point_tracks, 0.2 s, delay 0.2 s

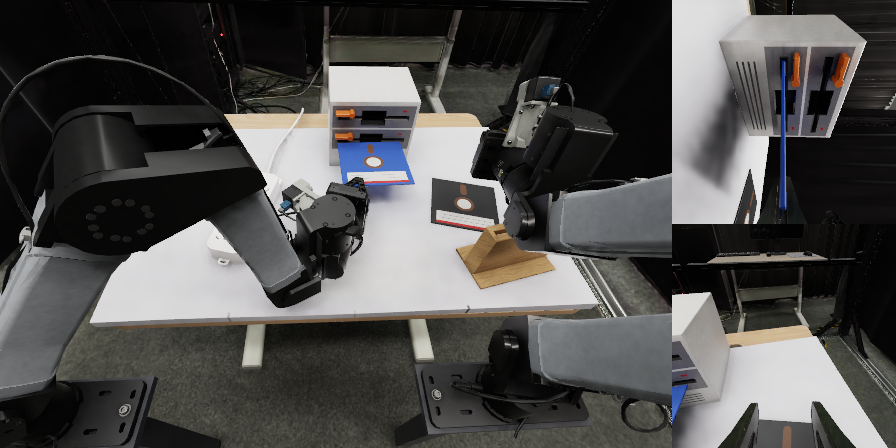R 272 -143 518, 13 -61 78, 99 13 -7, 39. L 40 -75 563, 29 -72 63, 2 -65 -76, 3. Camera 465, 2 -63 -78
0: (520.7, 173.5, 0.425)
1: (479.0, 137.1, 0.520)
2: (515.1, 140.9, 0.516)
10: (339.0, 231.2, 0.487)
11: (358.3, 178.3, 0.554)
12: (357.3, 187.7, 0.571)

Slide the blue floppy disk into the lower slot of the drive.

0: (520.8, 173.4, 0.425)
1: (478.8, 137.0, 0.520)
2: (515.4, 140.9, 0.516)
10: (341.9, 229.2, 0.492)
11: (361.0, 177.3, 0.559)
12: (360.2, 185.5, 0.574)
